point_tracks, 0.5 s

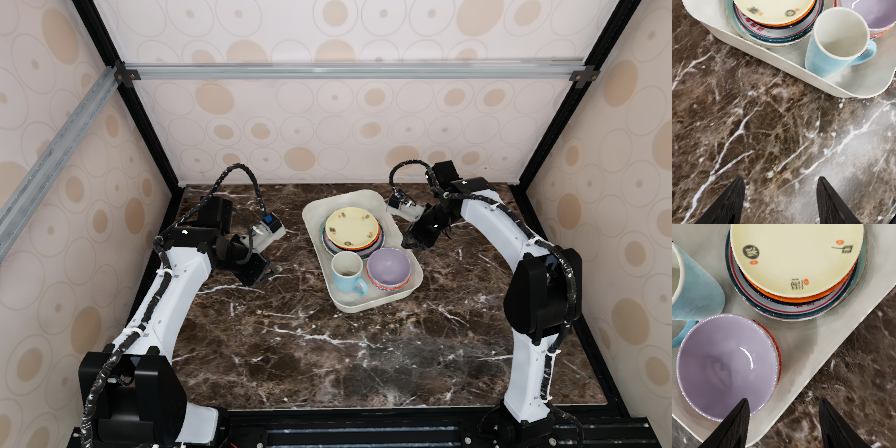R 188 37 937, -39 42 82, 51 -64 57, 49. L -157 93 824, 43 24 87, 69 54 -49, 49. Camera 894, 1 -62 -78
0: (438.7, 218.2, 0.839)
1: (404.0, 247.7, 0.917)
2: (414.6, 229.5, 0.957)
10: (229.6, 256.8, 0.720)
11: (275.5, 274.8, 0.807)
12: (257.1, 256.5, 0.841)

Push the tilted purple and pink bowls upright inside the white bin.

0: (471.0, 225.8, 0.789)
1: (430.5, 254.3, 0.870)
2: (440.6, 233.9, 0.908)
10: (229.6, 256.8, 0.720)
11: (275.6, 274.9, 0.807)
12: (257.0, 256.4, 0.841)
